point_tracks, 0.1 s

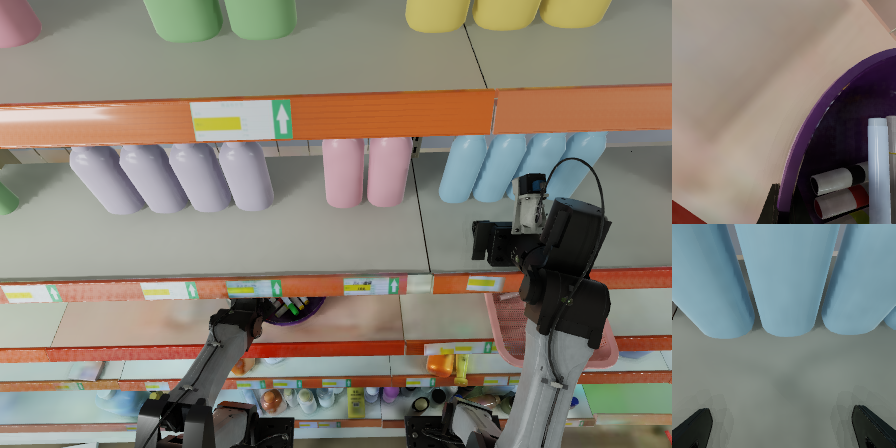R 292 5 689, 0 -36 93, 100 -1 -1, 92. L -205 213 981, -13 8 99, 71 -69 15, 7. Camera 984, -3 -57 -82
0: (535.0, 257.0, 0.577)
1: (470.8, 227.3, 0.690)
2: (535.0, 226.7, 0.689)
10: (249.8, 316.5, 0.863)
11: (257.9, 305.4, 0.983)
12: (249.9, 313.2, 0.979)

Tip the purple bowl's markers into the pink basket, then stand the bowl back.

0: (535.1, 257.0, 0.577)
1: (470.8, 227.3, 0.690)
2: (535.0, 226.7, 0.689)
10: (279.9, 316.5, 0.854)
11: (286.0, 304.4, 0.975)
12: (279.7, 309.8, 0.973)
